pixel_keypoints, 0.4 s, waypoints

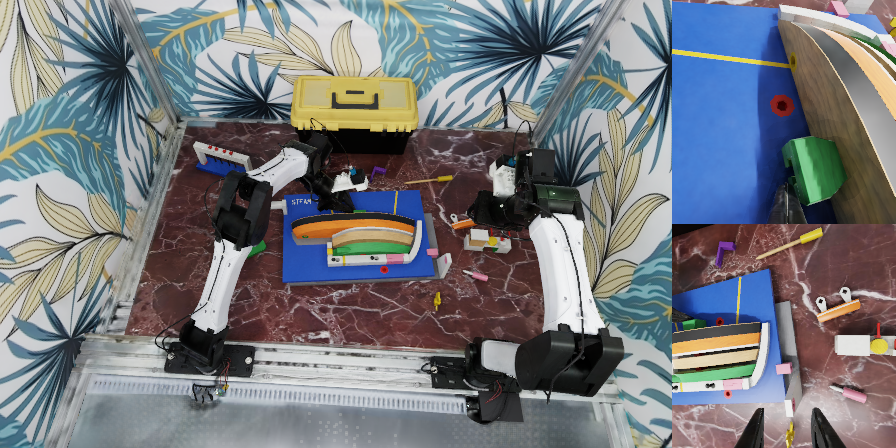R 309 -22 882, -21 4 98, 96 21 20, 29. L 43 -37 1096, 72 57 40, -19 72 -67, 0. Camera 979, 1 -50 -87

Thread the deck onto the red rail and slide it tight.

R674479500631482501649488500 L487456492518506477519499479
